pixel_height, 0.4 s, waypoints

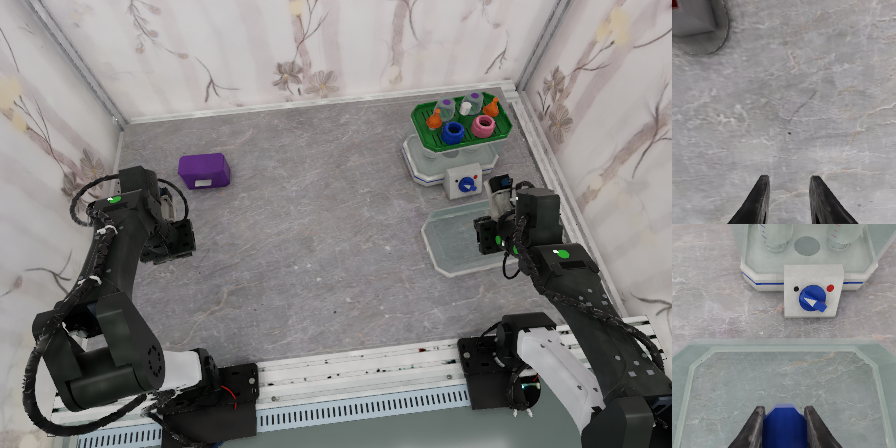R 296 751 393, -15 73 67, 98 0 22, 28. L -345 766 340, -4 99 16, 97 0 26, 28. Camera 872, -2 89 47, 100 2 0

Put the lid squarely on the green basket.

R494151255498499500489 L181252106500500500501
